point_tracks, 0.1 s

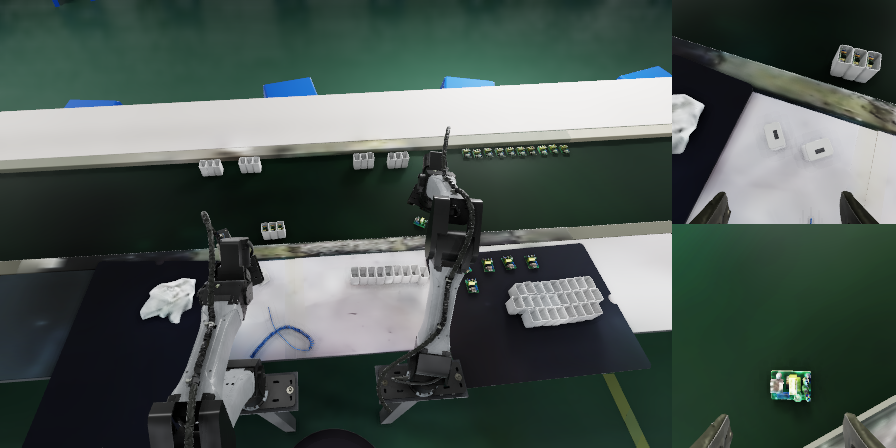R 287 -57 1140, 15 20 97, 88 42 -23, 67. L -247 116 898, -26 -7 96, 92 -33 22, 66. Camera 984, -1 -56 -83
0: (429.8, 195.6, 1.024)
1: (413.3, 200.6, 1.150)
2: (438.9, 211.8, 1.130)
10: (237.6, 280.8, 0.783)
11: (254.4, 263.9, 0.908)
12: (220.8, 276.2, 0.888)

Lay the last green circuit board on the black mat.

0: (426.7, 199.3, 1.045)
1: (411.2, 205.7, 1.171)
2: (436.7, 216.7, 1.148)
10: (237.6, 280.9, 0.783)
11: (254.6, 263.9, 0.908)
12: (220.7, 276.3, 0.888)
